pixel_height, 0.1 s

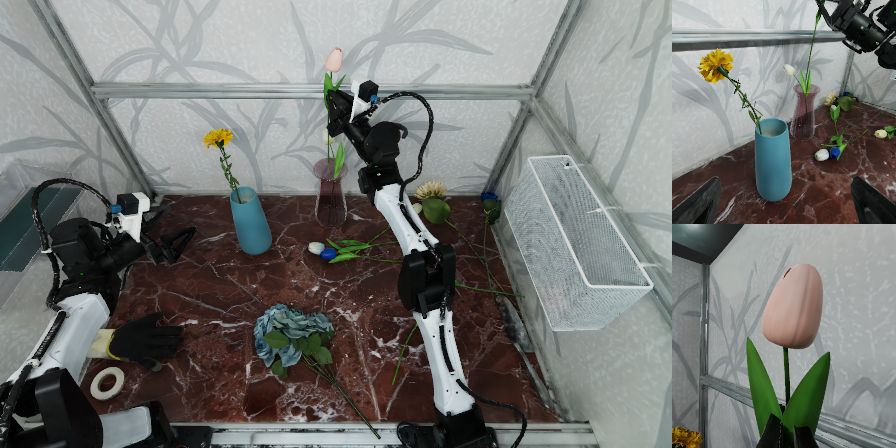R -12 427 744, -57 -50 65, 73 4 68, 3. L -344 586 494, 65 10 76, 76 -2 -65, 94. Camera 885, 0 77 64, 100 0 0

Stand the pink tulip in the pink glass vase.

R327104418489498494497 L177221299500500500501
